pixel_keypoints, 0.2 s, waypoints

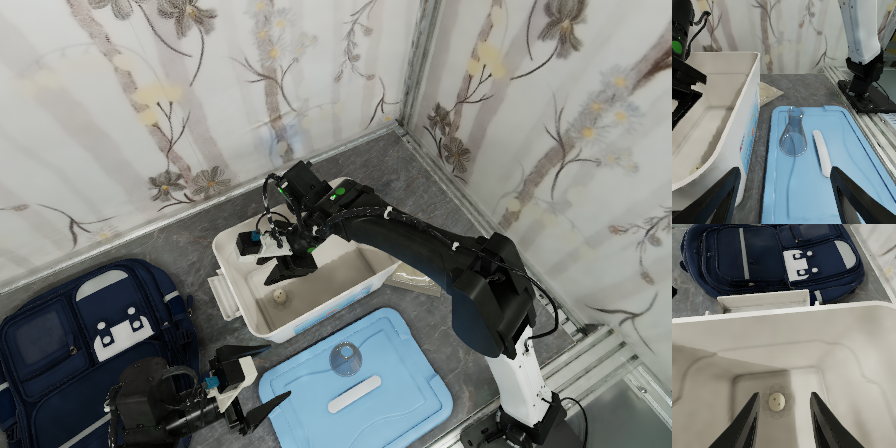R -131 88 690, -69 59 42, -40 -79 45, 43. L -103 240 587, 85 -25 46, 47 76 -45, 78. Camera 787, 0 -50 -87

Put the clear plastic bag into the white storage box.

R479492413440577419432527434 L361775500450767498426678502
